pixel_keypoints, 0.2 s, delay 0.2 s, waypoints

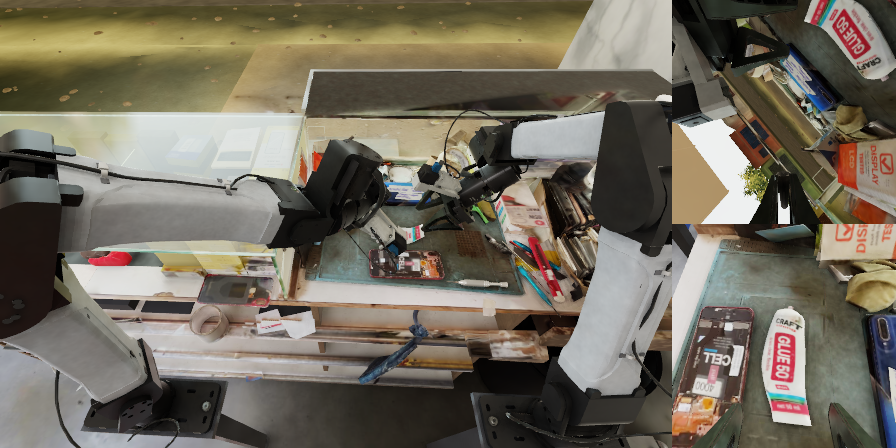R 194 -16 660, -69 46 55, 0 -77 64, 61. L 73 -62 567, 47 -27 84, -63 56 53, 9. Camera 573, -2 -64 -77

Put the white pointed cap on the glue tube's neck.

R629451514583517509576472515 L511470501534457498543445504
